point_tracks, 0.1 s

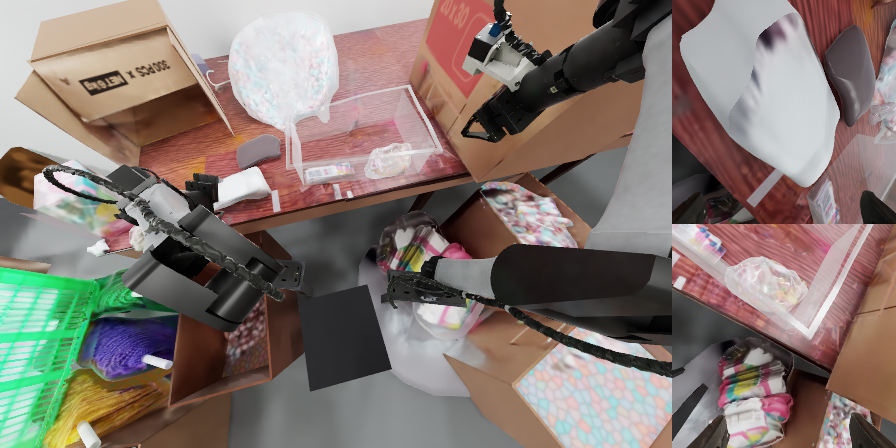R 279 -202 358, -7 -13 99, 71 -70 -4, 73. L -346 -81 561, 0 -29 96, 13 -95 -29, 93. Camera 585, -5 -42 -91
0: (562.0, 77.6, 0.239)
1: (464.4, 135.5, 0.359)
2: (500.5, 100.4, 0.356)
10: (190.0, 204.6, 0.446)
11: (219.1, 177.6, 0.545)
12: (220.9, 215.2, 0.577)

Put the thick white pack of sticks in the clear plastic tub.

0: (561.9, 77.6, 0.239)
1: (464.6, 135.2, 0.359)
2: (500.3, 100.7, 0.356)
10: (194.1, 213.1, 0.460)
11: (216.4, 181.7, 0.550)
12: (224.8, 218.1, 0.592)
